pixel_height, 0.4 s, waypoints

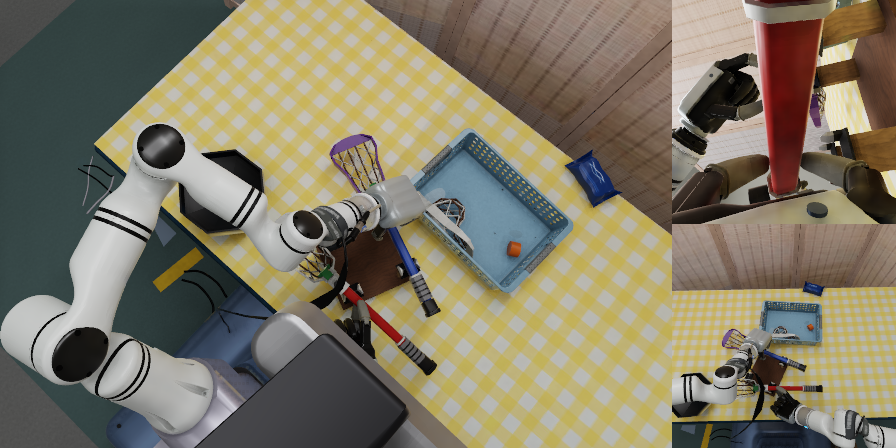R 44 988 83, 19 -4 98, -22 97 8, 22, tips -10 77 128, -9 123 134, -15 89 80, -33 88 75, -52 93 72. L 104 964 219, -10 96 -27, 82 24 52, 44, tips -7 68 130, -5 134 138, 5 90 80, 22 91 75, 41 97 72. Camera 1110, 0 97 23, 100 0 0

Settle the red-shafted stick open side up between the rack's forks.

R360293144498472480478i500500500r500500500 L392233165472482510499t500500500i500500500
